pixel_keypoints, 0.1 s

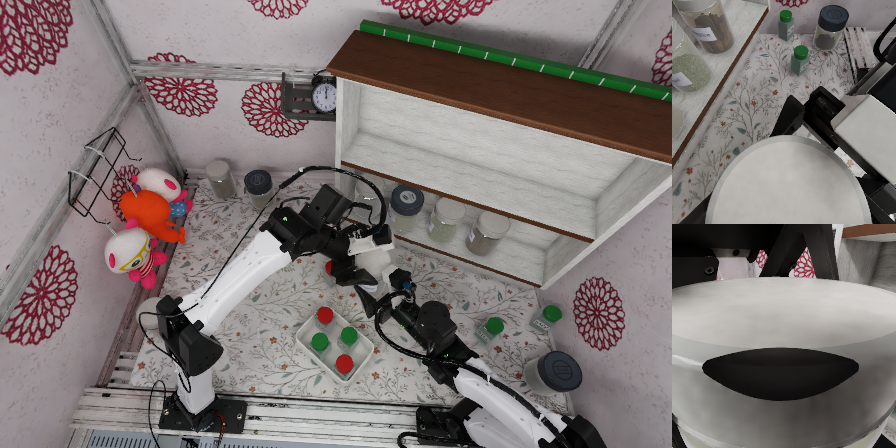R 82 125 824, -63 -60 49, 77 -52 37, 80. L 78 89 780, 74 42 53, -7 82 -56, 80. Camera 982, 1 -57 -82

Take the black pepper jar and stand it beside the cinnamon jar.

R573637501522596506549566499 L495529500535588505536536495
